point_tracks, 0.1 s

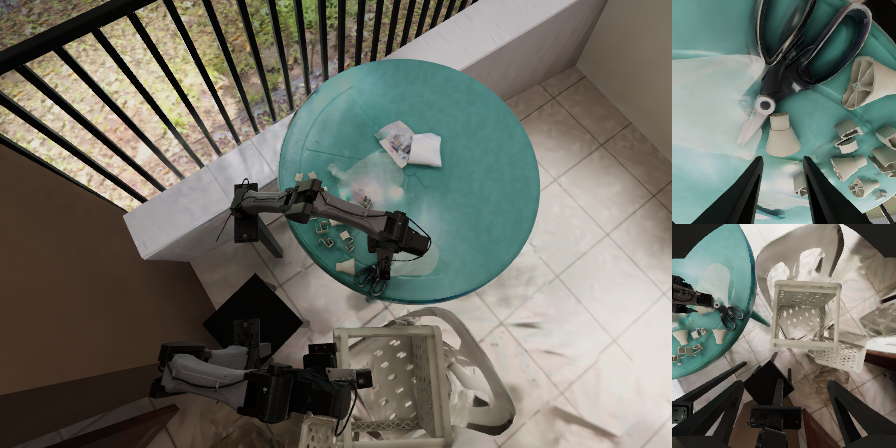R 2 337 804, 44 19 88, 10 96 -26, 92. L 143 66 1136, -2 19 98, -100 -2 -2, 44. Camera 1180, 0 -28 -96
0: (310.0, 384.0, 0.699)
1: (334.3, 347.0, 0.818)
2: (339.4, 400.0, 0.790)
10: (386.9, 238.9, 1.018)
11: (371.0, 244.5, 1.135)
12: (390.9, 244.8, 1.136)

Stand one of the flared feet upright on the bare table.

0: (310.0, 384.0, 0.699)
1: (334.3, 347.0, 0.818)
2: (339.3, 400.0, 0.790)
10: (386.9, 241.0, 1.022)
11: (371.8, 245.6, 1.140)
12: (391.7, 246.9, 1.139)
